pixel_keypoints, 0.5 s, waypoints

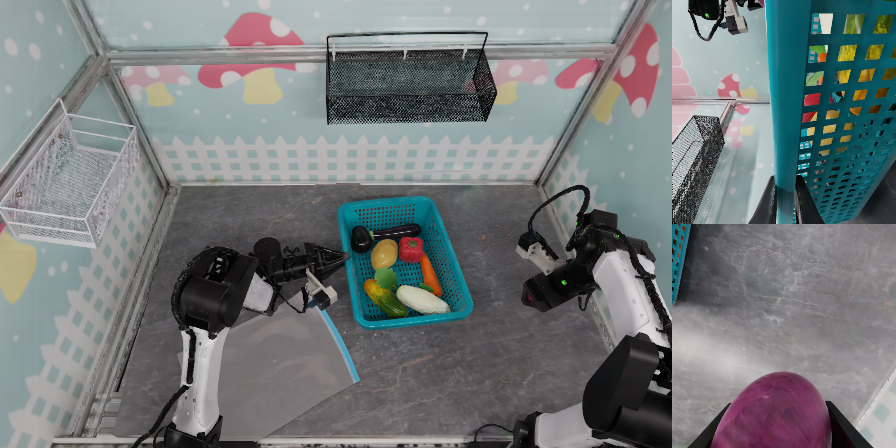R 428 147 840, -8 41 91, 90 -36 25, 61. L 19 81 941, 97 -18 14, 0 63 77, 12. Camera 887, 0 -63 -78

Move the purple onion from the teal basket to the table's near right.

R753606530705632536731606527 L458566499508555496508547504
